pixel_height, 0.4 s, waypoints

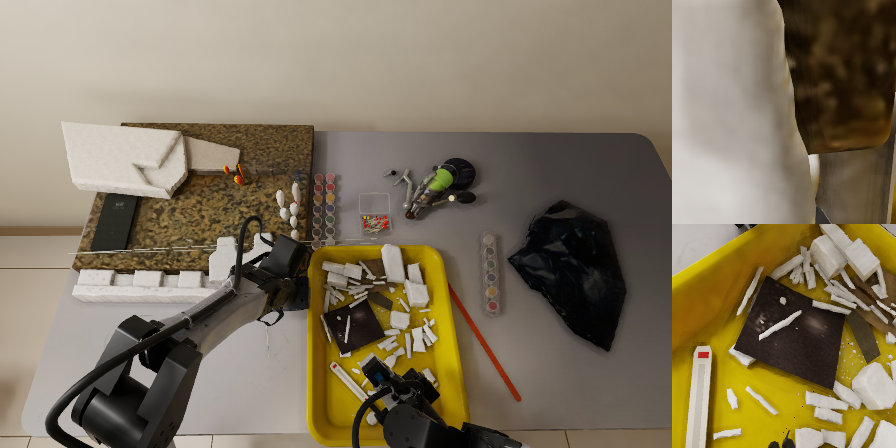R 102 749 108, -36 63 69, 73 -26 63, 0. L -71 838 279, 19 95 25, 98 -20 0, 25. Camera 855, 2 88 48, 100 -2 0

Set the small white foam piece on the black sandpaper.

R383373106500500500500 L298294020500503496499
